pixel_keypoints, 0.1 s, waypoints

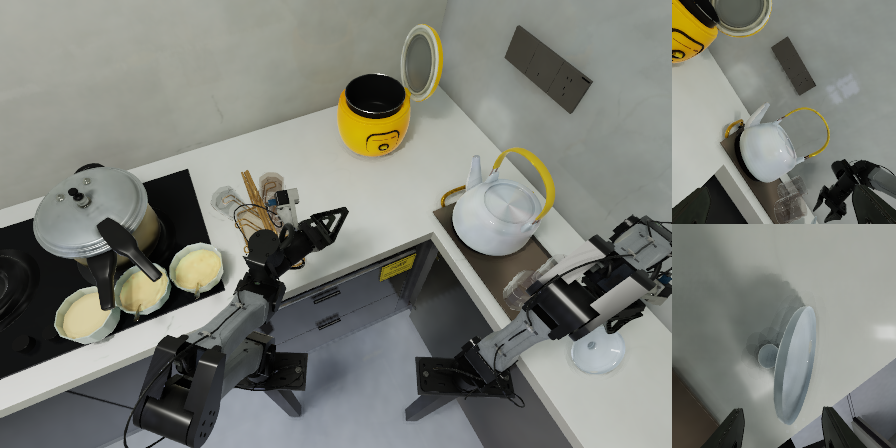R 576 207 805, 20 82 54, 4 55 -84, 50. L 0 -18 806, 75 -59 29, 28 -11 -95, 92. Camera 900, -1 -54 -84

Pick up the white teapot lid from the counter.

R772596515752638510770672518 L457538501508482496492492504
